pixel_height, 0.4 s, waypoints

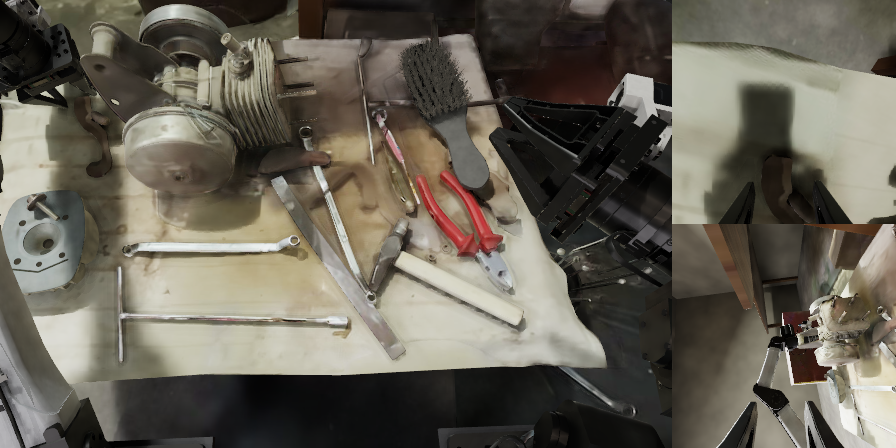R 150 311 241, -72 4 69, 1 100 -4, 36. L -366 538 465, 13 98 17, 92 -18 35, 43. Camera 569, 2 90 44, 100 -2 0

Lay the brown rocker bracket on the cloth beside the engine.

R509132249495501502499 L039066098516499511501
